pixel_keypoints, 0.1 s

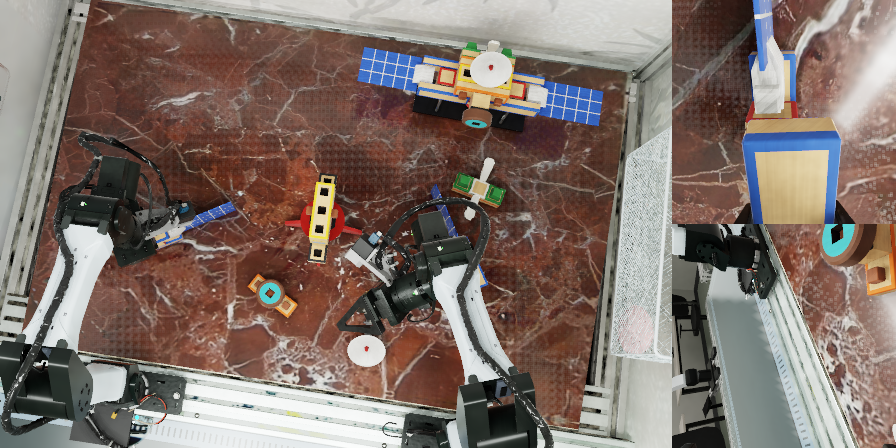R 30 151 1191, -81 40 42, 37 -21 90, 82. L -345 28 1272, 1 16 99, 38 91 -15, 31. Camera 1361, 0 -17 -98

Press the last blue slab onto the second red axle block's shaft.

R580597500508650502528622498 L289504502311528504306513500
